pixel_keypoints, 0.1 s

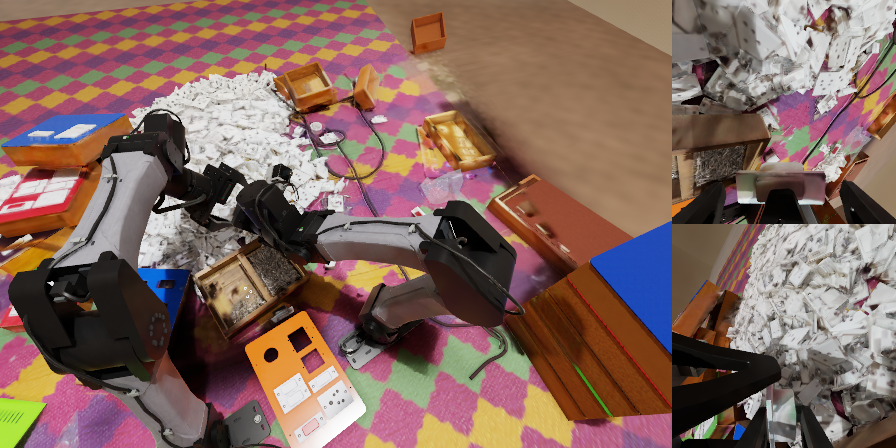R -196 -36 676, -59 -31 74, 67 31 67, 25. L -211 -42 669, 42 21 88, 47 -88 -1, 82. Camera 707, 0 -57 -82

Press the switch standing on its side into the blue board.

R435501500405472508416479493 L356444499413438500391503501
